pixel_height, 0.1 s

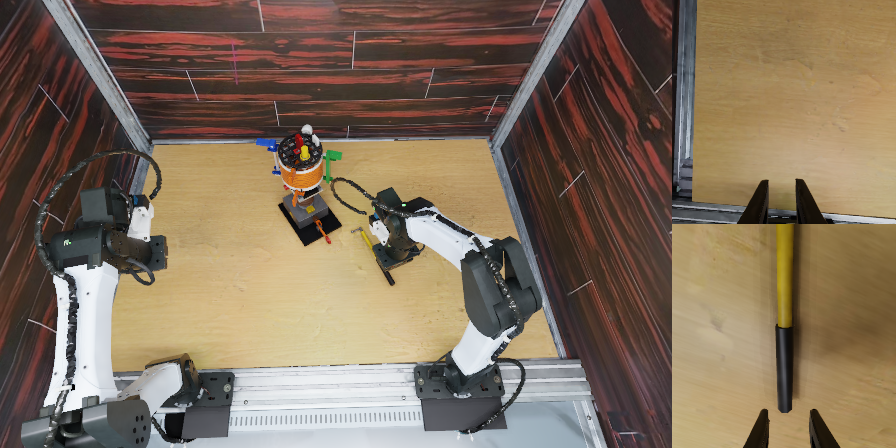R 151 881 390, -5 100 -1, 91 5 42, 26. L -362 707 327, -4 93 37, 99 0 11, 21. Camera 936, 1 86 50, 100 -1 0

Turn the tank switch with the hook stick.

R393262066502502500501 L156257230500500500500
